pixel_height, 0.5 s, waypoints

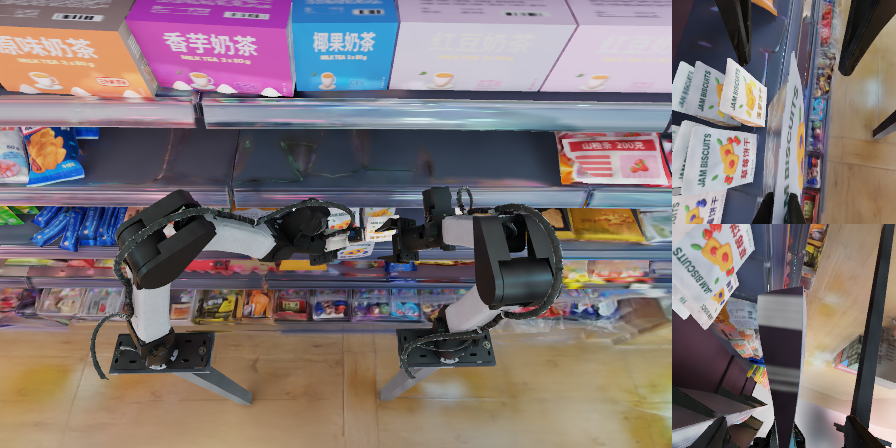R 130 866 435, -67 71 20, 6 32 -94, 66. L 30 867 431, 64 72 28, 11 28 -95, 9. Camera 1111, 2 87 49, 100 -2 0

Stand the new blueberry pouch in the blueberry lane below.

R370238226505500497496 L341245243500500500491
